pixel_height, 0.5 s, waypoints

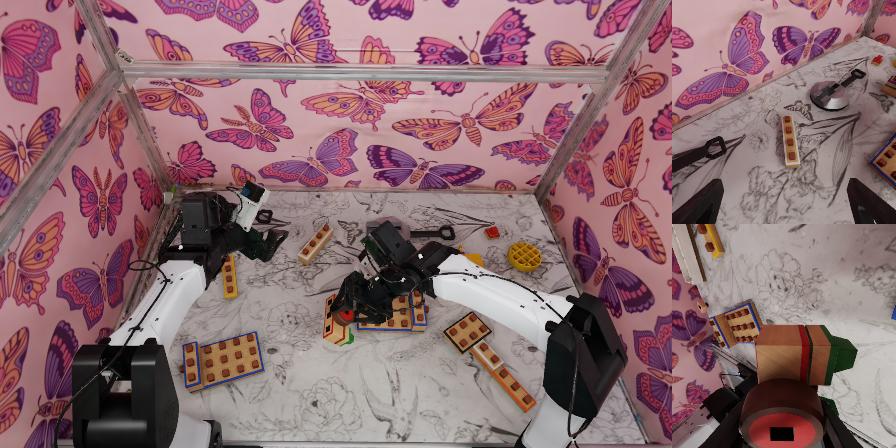R 27 728 369, -63 78 -5, 78 62 -9, 51. L -139 654 541, 55 46 70, 79 1 -62, 90. Camera 879, 1 77 64, 100 -1 0

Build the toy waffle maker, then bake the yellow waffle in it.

R366269272466531563485 L297230273565543497499
